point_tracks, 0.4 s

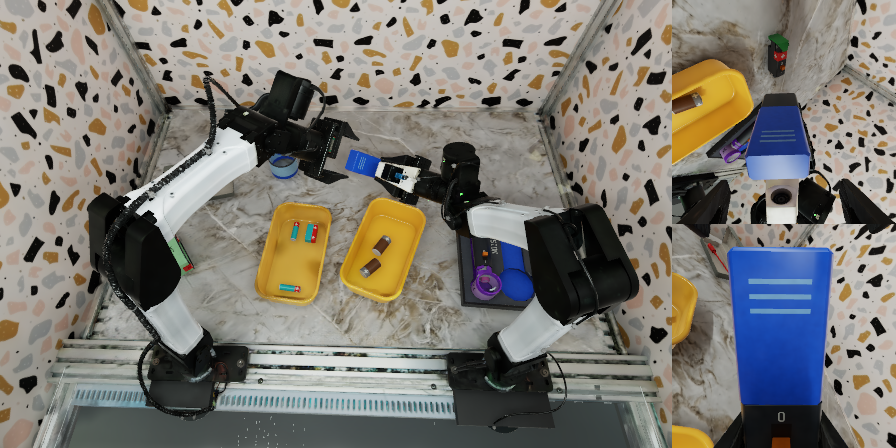R 105 -119 847, -76 -35 54, 30 -94 -17, 44. L 23 -134 765, 70 8 71, 30 -94 -19, 73. Camera 842, -2 -50 -87
0: (432.4, 186.3, 0.782)
1: (378.8, 184.2, 0.852)
2: (388.2, 156.4, 0.842)
10: (301.6, 142.9, 0.680)
11: (354.7, 134.0, 0.756)
12: (340.6, 179.1, 0.774)

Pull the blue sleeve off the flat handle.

0: (432.4, 186.3, 0.782)
1: (379.9, 181.2, 0.851)
2: (387.2, 159.5, 0.843)
10: (314.7, 148.0, 0.708)
11: (364.7, 138.8, 0.784)
12: (350.6, 182.4, 0.802)
